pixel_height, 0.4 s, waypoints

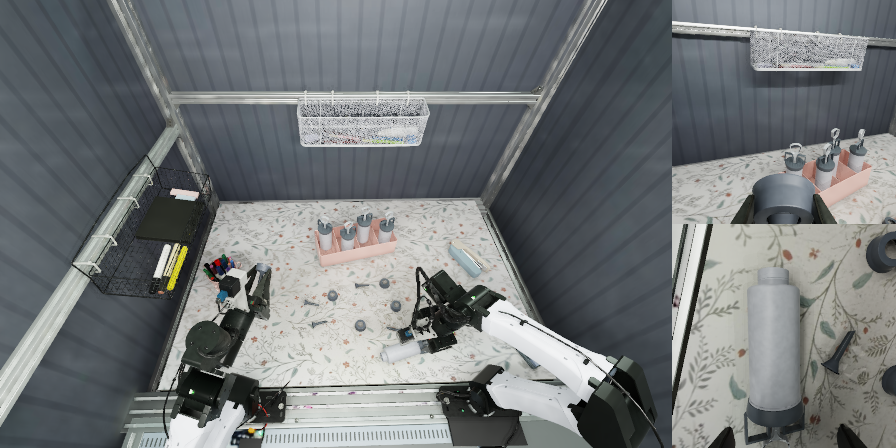R 228 805 274, -33 95 0, -30 -11 95, 60. L -171 573 337, 30 -10 95, 95 -3 -30, 31. Camera 900, 0 77 64, 100 0 0

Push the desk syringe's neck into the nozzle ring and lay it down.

R420339081498499500501 L259275322497496504488
